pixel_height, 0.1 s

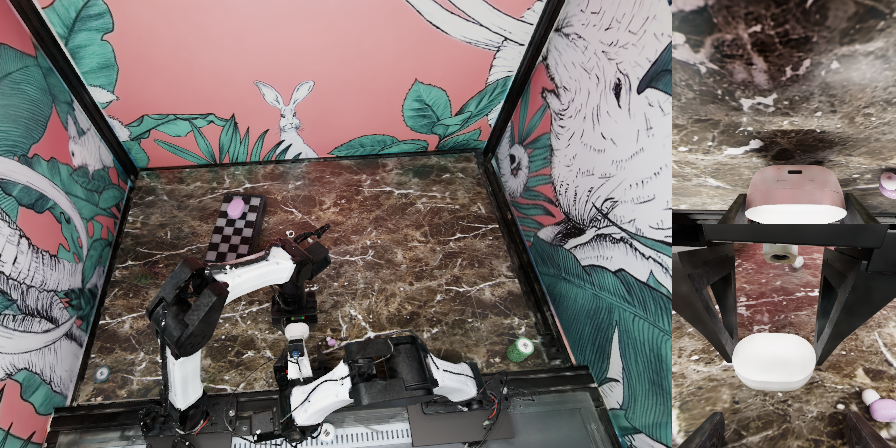R -89 957 280, -10 42 90, 99 -1 11, 73. L -101 945 334, 1 95 -30, 100 1 9, 59. Camera 986, -1 83 56, 100 1 0

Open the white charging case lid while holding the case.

R301352028500500500501 L299330030498497499494
